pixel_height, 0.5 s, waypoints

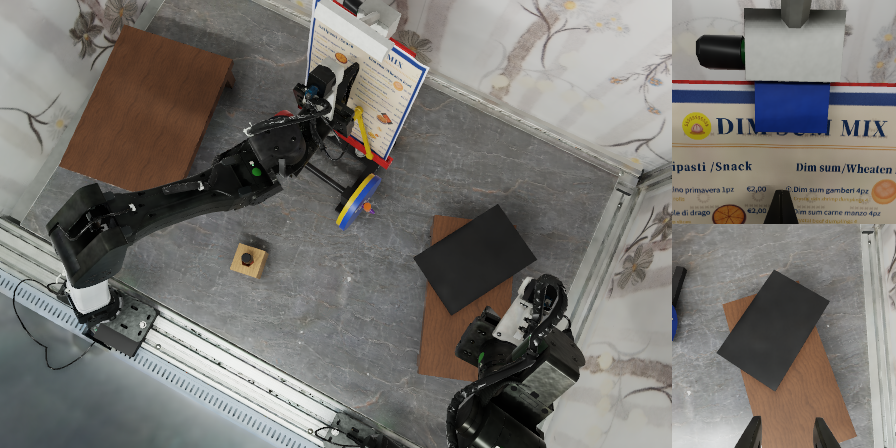R 233 729 -11, 25 82 52, 90 0 -44, 32. L 23 720 377, 59 -5 81, 81 -1 -59, 0. Camera 1022, -1 98 18, 100 1 0

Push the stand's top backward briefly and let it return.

R497320293500500500499 L354071306501500500500
